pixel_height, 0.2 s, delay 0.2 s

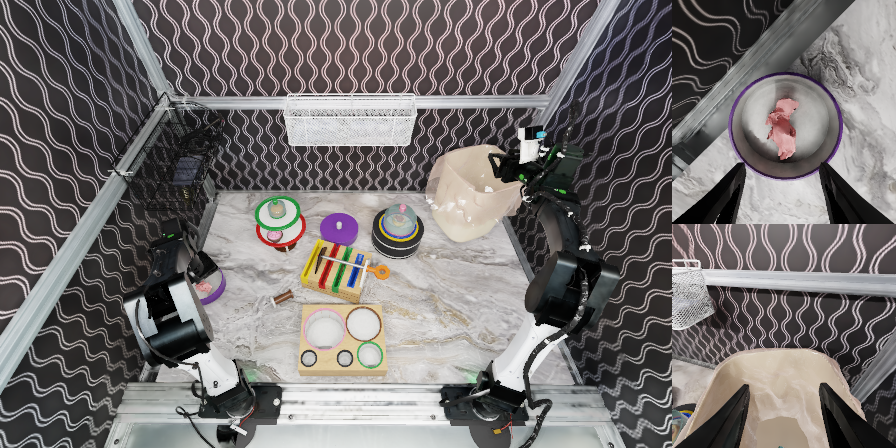R 467 541 692, -25 18 95, 97 0 26, 61. L -413 788 436, -19 97 18, 69 0 73, 65. Camera 870, -1 77 63, 100 1 0

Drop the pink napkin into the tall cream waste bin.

R502155330500500500501 L200280072500500500499
